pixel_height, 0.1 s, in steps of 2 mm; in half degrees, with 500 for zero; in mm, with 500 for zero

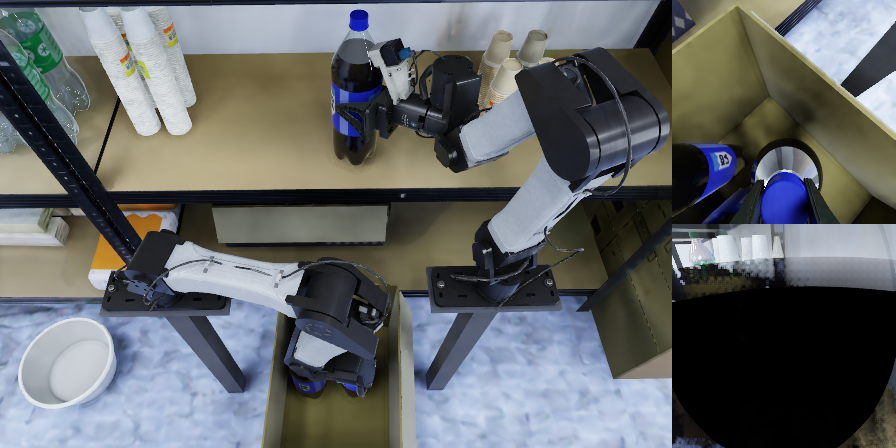R 26 570 635, -84 13 53, 54 4 84, 91. L 35 1029 337, 45 78 44, 68 2 -73, 28. Camera 1331, -1 84 54, 100 1 0

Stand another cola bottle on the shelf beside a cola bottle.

R371098384502500501501 L361344165500501498472
